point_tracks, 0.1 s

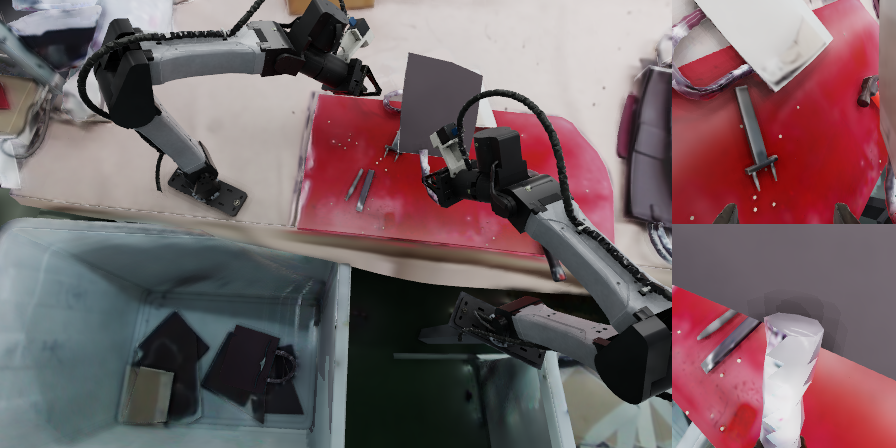R 196 -94 767, -49 -19 85, 83 -40 39, 12. L 73 -290 791, 77 14 62, 56 32 -77, 46. Camera 826, -1 -32 -95
0: (475.7, 185.3, 0.665)
1: (423.5, 182.3, 0.760)
2: (434.4, 177.0, 0.773)
10: (325.8, 68.2, 0.716)
11: (379.3, 91.2, 0.765)
12: (360.1, 89.9, 0.816)

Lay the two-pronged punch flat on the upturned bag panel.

0: (472.9, 204.2, 0.663)
1: (433.4, 210.8, 0.776)
2: (441.2, 207.8, 0.781)
10: (336.4, 76.8, 0.708)
11: (377.6, 101.9, 0.792)
12: (353.1, 96.9, 0.827)
